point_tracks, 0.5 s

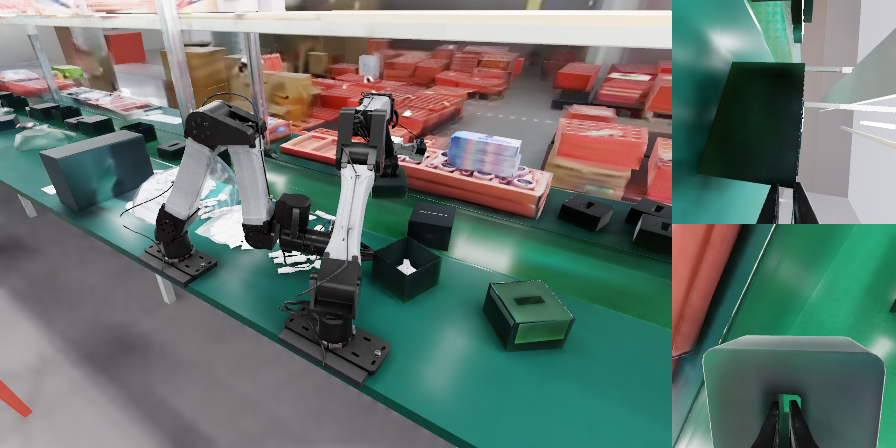R 163 -143 1099, 29 64 71, -3 75 -67, 9. L 71 66 810, 98 21 -4, 16 -84 -53, 12. Camera 545, -1 -86 -52
0: (382.3, 144.4, 1.014)
1: (390.0, 173.1, 1.109)
2: (390.7, 179.5, 1.089)
10: (315.2, 242.6, 0.815)
11: (369.7, 248.0, 0.802)
12: (366.7, 259.5, 0.819)

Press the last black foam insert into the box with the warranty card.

0: (386.4, 138.1, 0.933)
1: (389.2, 168.5, 1.035)
2: (392.0, 177.1, 1.011)
10: (314.7, 244.0, 0.816)
11: (368.9, 250.4, 0.806)
12: (365.7, 261.6, 0.823)
